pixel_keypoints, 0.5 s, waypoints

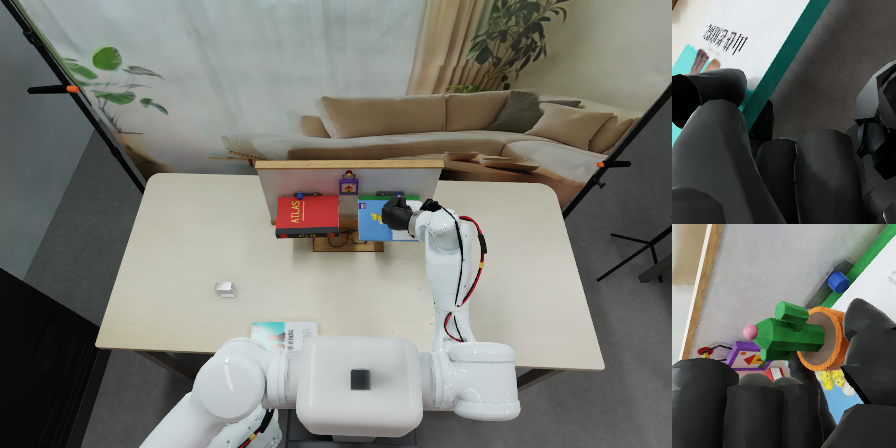R 187 -58 1221, 25 -25 94, 95 26 -19, 38, tips -11 -128 196, -10 -175 193, -20 -127 109, -5 -129 101, 11 -124 92. L -171 426 1232, 22 -83 51, 2 53 85, 10, tips -17 128 185, -22 148 180, -34 122 110, -15 126 104, -3 128 97. Camera 1277, -2 -52 -85

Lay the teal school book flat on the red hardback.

R554490509550473507566478509t499500500i500500500 L432772500445710497443708504i500500500l500500500
